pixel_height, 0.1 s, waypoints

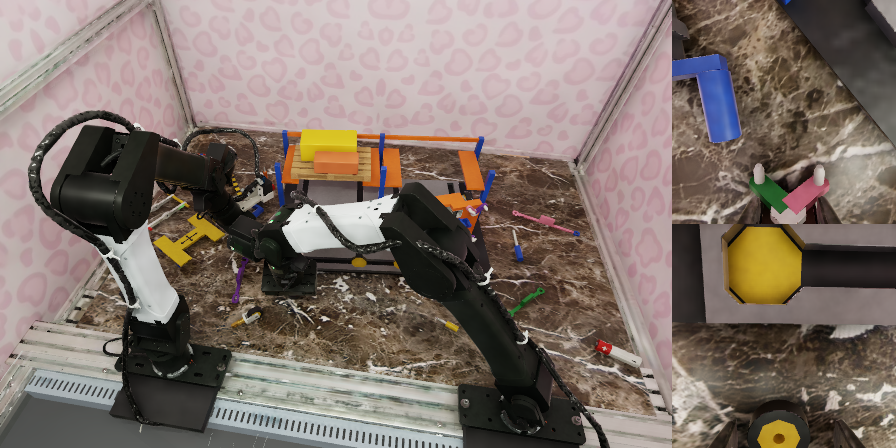R -82 730 480, 2 97 25, 100 -2 -3, 52. L -209 720 632, 21 95 24, 73 1 -69, 32. Camera 746, 0 74 67, 100 0 0

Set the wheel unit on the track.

R291282063501502503502 L245232026500500500468
